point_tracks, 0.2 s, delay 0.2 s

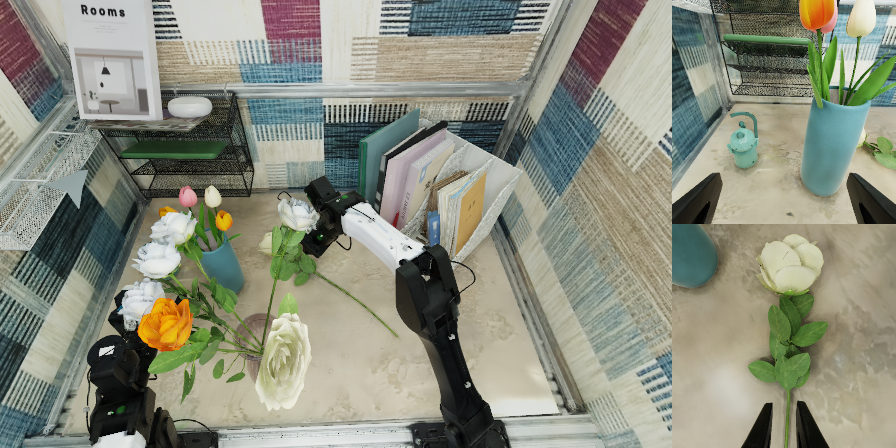R -72 63 942, -43 42 80, 53 -60 60, 20. L -375 153 761, -5 -71 70, 100 -4 3, 92. Camera 886, 0 -63 -78
0: (327.2, 229.5, 0.846)
1: (304.2, 252.8, 0.930)
2: (312.9, 243.1, 0.954)
10: (141.6, 349.7, 0.677)
11: (186.8, 294.6, 0.763)
12: (133.5, 297.0, 0.760)

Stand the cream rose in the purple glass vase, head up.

0: (317.5, 230.9, 0.852)
1: (301.4, 255.2, 0.943)
2: (310.8, 245.4, 0.964)
10: (141.5, 349.7, 0.677)
11: (186.9, 294.6, 0.763)
12: (133.5, 297.0, 0.760)
